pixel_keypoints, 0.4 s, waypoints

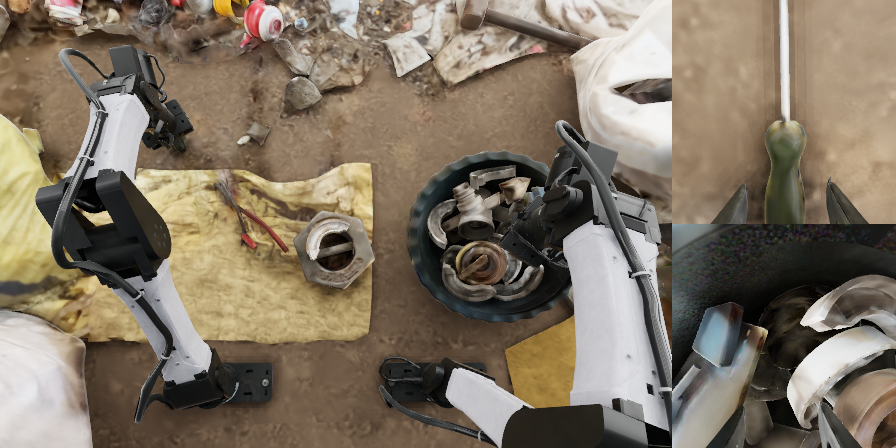R 339 24 597, 25 17 95, -59 81 1, 45. L -376 -208 757, -20 -3 98, 84 -52 15, 49. Camera 710, 2 -25 -97

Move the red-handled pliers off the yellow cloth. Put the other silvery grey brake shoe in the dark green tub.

R712502466699495473675542473 L318340474352352479321375477
